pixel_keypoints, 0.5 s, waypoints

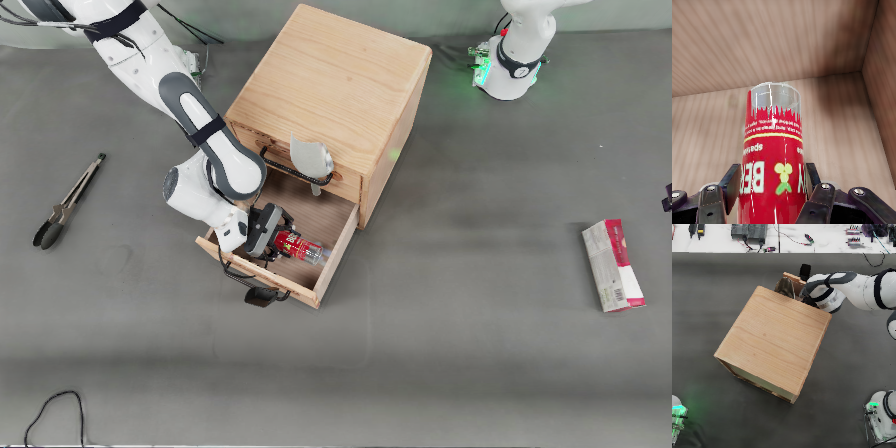R -115 53 1041, 62 38 68, -42 90 -12, 58. Camera 1043, -3 -34 -94

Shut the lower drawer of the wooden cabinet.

R410491436452503441443531446
